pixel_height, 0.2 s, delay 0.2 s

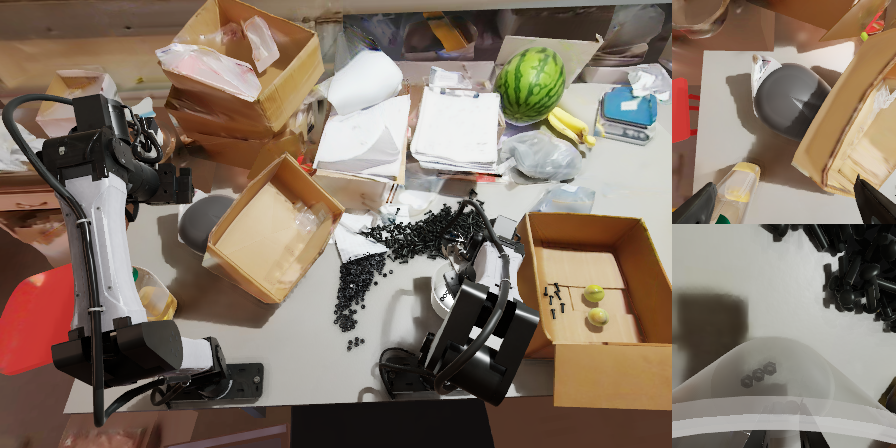R 268 825 354, -2 99 14, 96 -2 28, 18. L -328 553 439, -4 88 48, 100 1 6, 92. Camera 865, -2 83 55, 100 2 0

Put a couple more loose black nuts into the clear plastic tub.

R456292037501498503495 L165193312500500500500
